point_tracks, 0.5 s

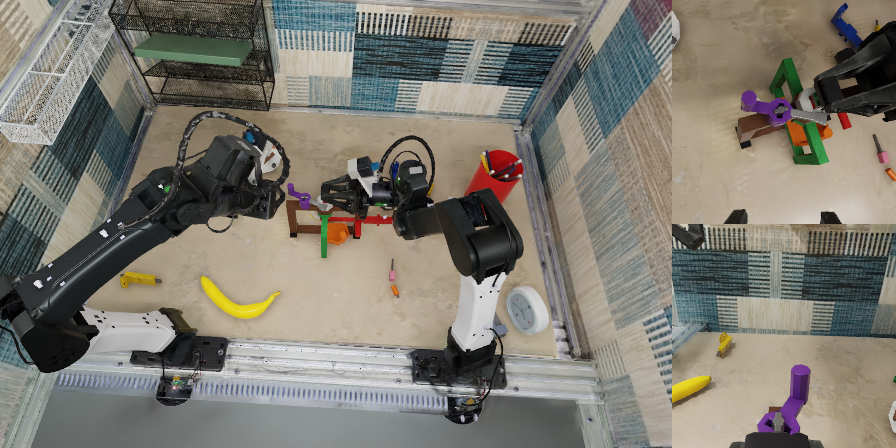R -18 -72 911, -100 -4 -3, 2 -88 48, 26. L -123 -55 791, 40 -10 91, 91 18 -37, 33. Camera 946, 2 -49 -87
0: (381.7, 194.0, 0.915)
1: (327.3, 200.4, 0.901)
2: (328.0, 183.0, 0.922)
10: (232.8, 197.7, 0.681)
11: (283.7, 197.3, 0.781)
12: (260.3, 193.1, 0.801)

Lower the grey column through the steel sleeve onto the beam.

0: (380.9, 197.7, 0.928)
1: (327.5, 199.1, 0.920)
2: (327.8, 191.6, 0.929)
10: (232.7, 197.7, 0.681)
11: (283.8, 197.3, 0.781)
12: (260.2, 193.1, 0.801)
